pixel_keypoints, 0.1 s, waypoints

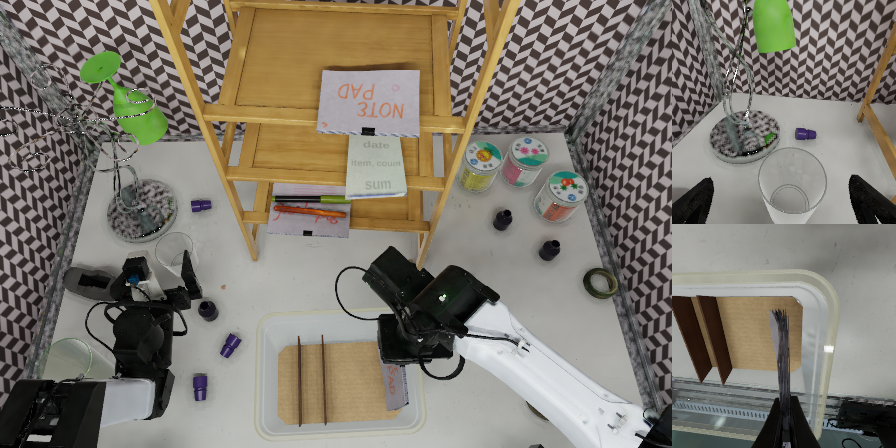R 103 198 770, -11 47 88, 99 1 12, 7. L -319 68 889, -15 -80 58, 99 -15 5, 95. Camera 941, -1 -47 -88

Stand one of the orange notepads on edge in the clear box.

R583664532557693529570694528
